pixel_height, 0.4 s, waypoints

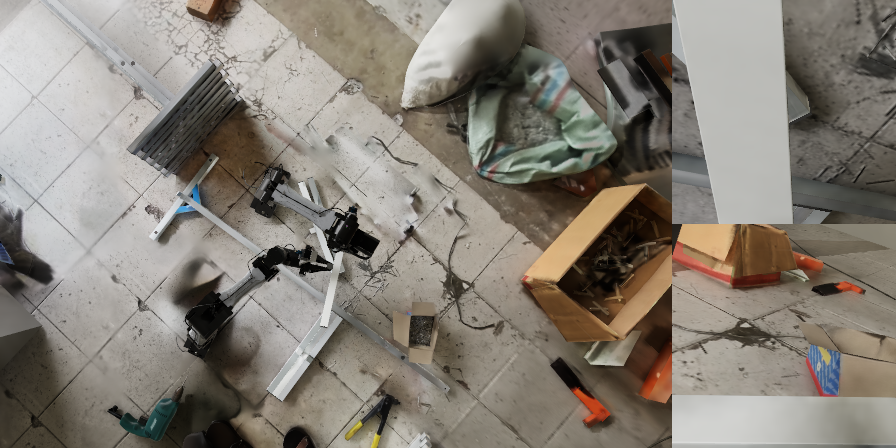R -41 1197 -81, 98 2 -22, -21 -27 -94, 17. L 12 1183 -14, -4 96 -26, 96 -3 -26, 51. Camera 1392, -1 100 5, 100 1 0

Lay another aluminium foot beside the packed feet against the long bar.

R320279189508512524483 L348237210505541497501
